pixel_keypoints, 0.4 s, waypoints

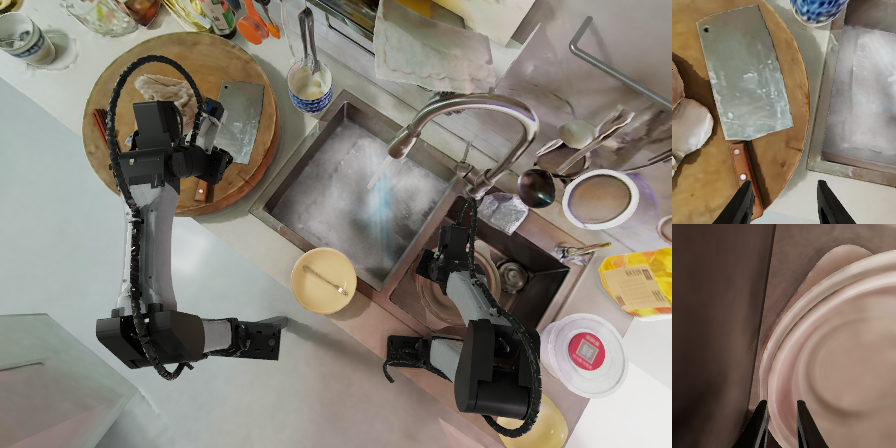R 249 111 982, 3 4 100, 91 41 -5, 22. L -245 -143 788, 20 -26 94, 91 40 -8, 46. Camera 952, 0 -20 -98

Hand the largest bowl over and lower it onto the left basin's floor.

R600572535580561531597573531 L351407500399408500369388500
